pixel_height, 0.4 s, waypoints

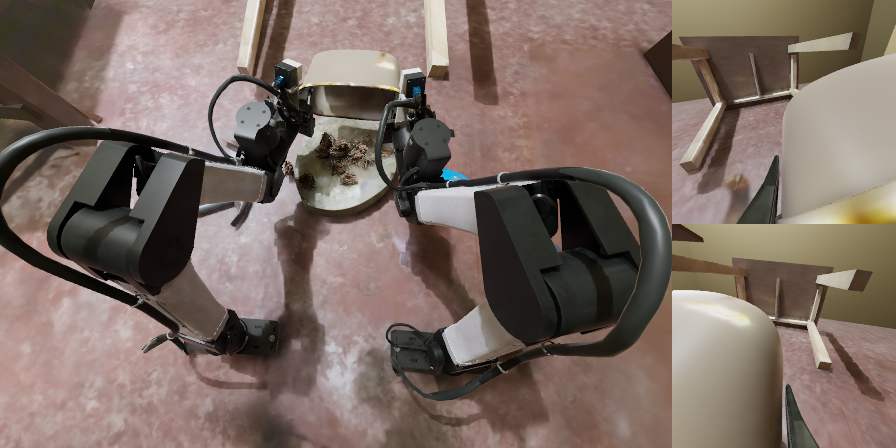R 120 401 416, -7 -2 100, 99 -11 6, 5. L -74 407 448, 40 -2 92, 91 10 -40, 7. Camera 599, -3 95 32, 100 3 0

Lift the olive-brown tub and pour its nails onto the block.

R396109173502499499495 L307102171503498499493
